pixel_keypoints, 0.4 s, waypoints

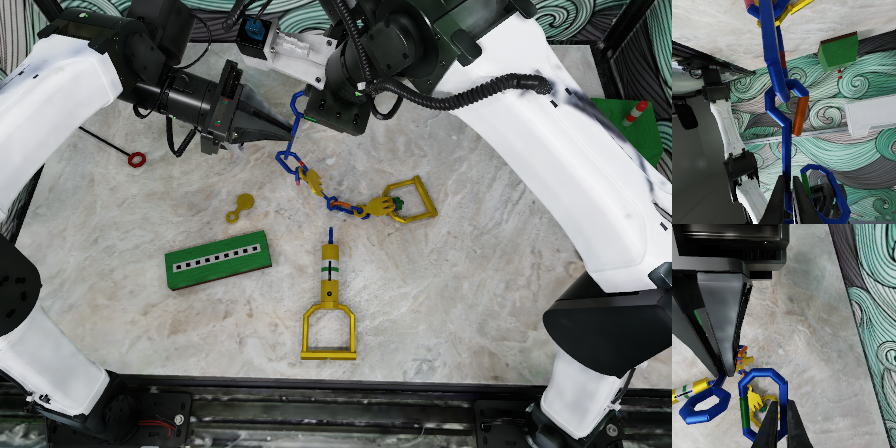R -17 -154 517, -36 -3 93, 29 -95 8, 6. L -66 -115 543, 93 29 23, 24 -95 21, 6. Camera 698, -2 -42 -91

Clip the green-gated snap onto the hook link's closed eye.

R527256487482314489487290488 L360315519454358516450379518
